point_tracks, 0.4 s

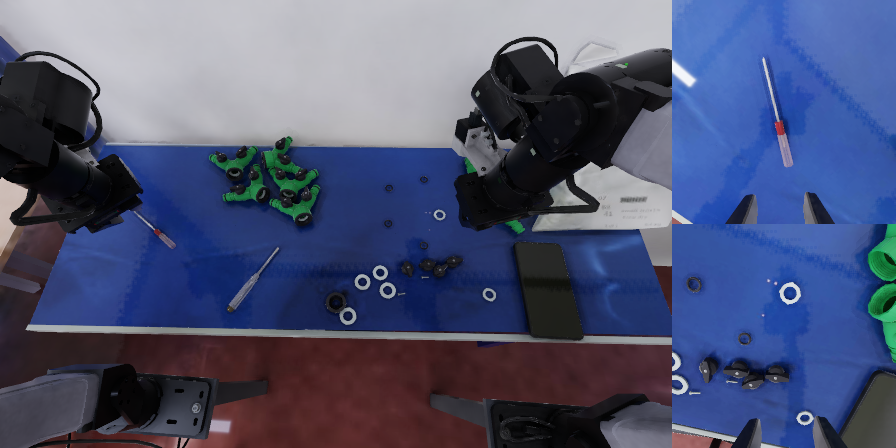R 206 -13 470, 0 32 95, 97 -24 8, 32. L -331 -22 500, -13 23 96, 78 -58 25, 29. Camera 549, -4 -43 -90
0: (520.0, 178.1, 0.356)
1: (459.1, 219.4, 0.468)
2: (491.9, 210.9, 0.472)
10: (75.4, 182.8, 0.385)
11: (140.0, 201.3, 0.506)
12: (110.8, 219.0, 0.494)

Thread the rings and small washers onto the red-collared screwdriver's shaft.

0: (464.9, 191.7, 0.413)
1: (425.9, 233.3, 0.519)
2: (454.3, 224.3, 0.525)
10: (105.4, 194.0, 0.433)
11: (153.3, 211.6, 0.554)
12: (130.2, 231.2, 0.538)
